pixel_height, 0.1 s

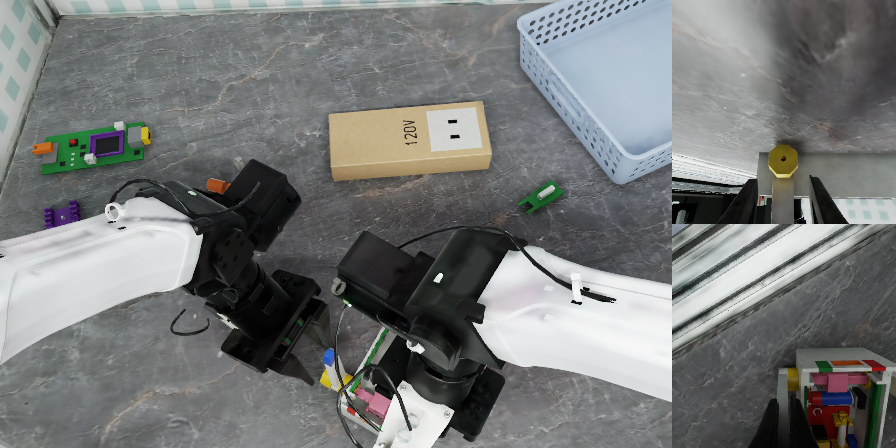R 29 645 125, -13 97 -22, -85 0 53, 8. L -84 665 194, 43 86 -28, 53 1 85, 37. Camera 713, -8 88 47, 100 9 0

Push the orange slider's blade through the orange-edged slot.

R425419068500500500492 L310358055501499499501
